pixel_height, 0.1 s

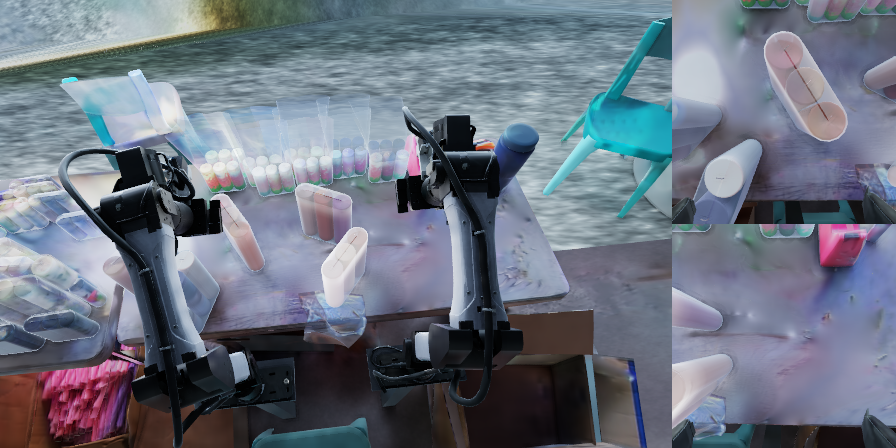R 165 630 445, -6 89 45, 99 0 12, 92. L -301 626 392, -4 88 48, 99 -1 10, 92. Camera 941, -2 85 52, 100 3 0

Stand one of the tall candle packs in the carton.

R411205300495516500500 L196221311499497501500
